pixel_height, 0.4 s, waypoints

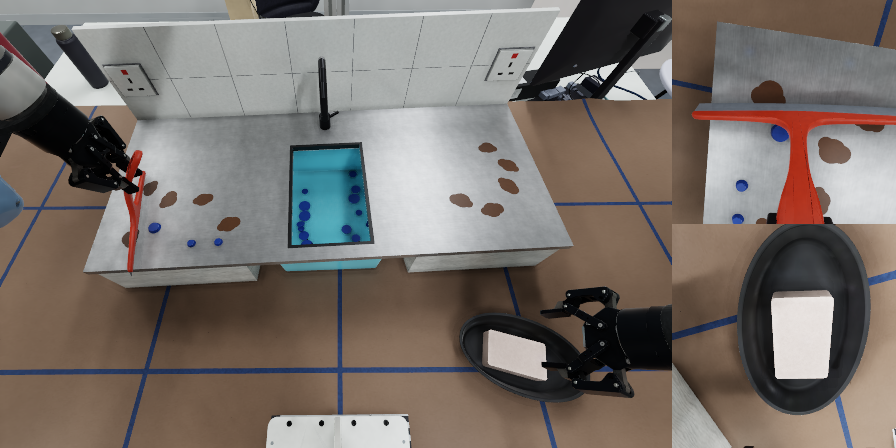R 336 535 82, -43 89 13, -28 0 -96, 80. L -365 438 335, 23 97 3, -18 2 98, 35. Camera 700, -1 87 49, 100 1 0

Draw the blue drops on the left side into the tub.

R550341161500500501501 L151177261499500501465
